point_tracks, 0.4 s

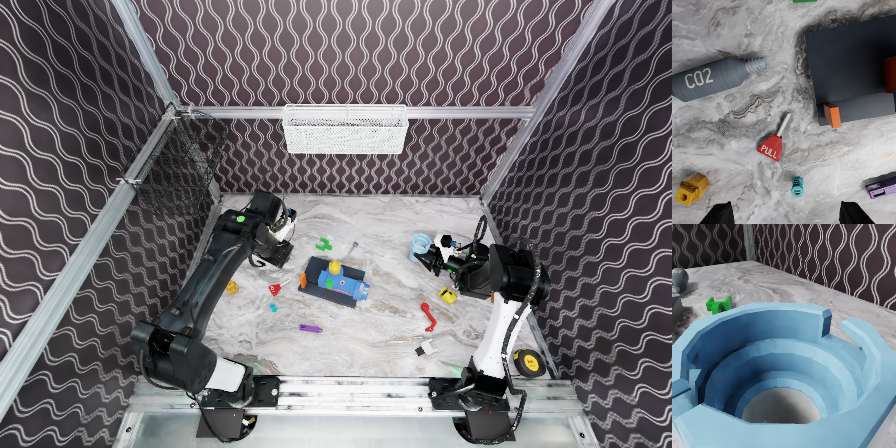R 293 95 975, -83 -35 43, 55 -63 54, 38. L -163 84 778, 8 32 94, 89 40 -22, 53. Camera 890, 0 -62 -79
0: (454.9, 265.5, 0.924)
1: (416.7, 257.1, 0.960)
2: (423.1, 245.7, 0.991)
10: (263.4, 242.9, 0.665)
11: (288.8, 259.7, 0.770)
12: (266.5, 248.5, 0.786)

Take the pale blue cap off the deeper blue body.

0: (454.0, 264.8, 0.931)
1: (418.0, 253.0, 0.972)
2: (420.1, 248.9, 0.983)
10: (263.3, 243.0, 0.665)
11: (288.9, 259.7, 0.770)
12: (266.5, 248.4, 0.786)
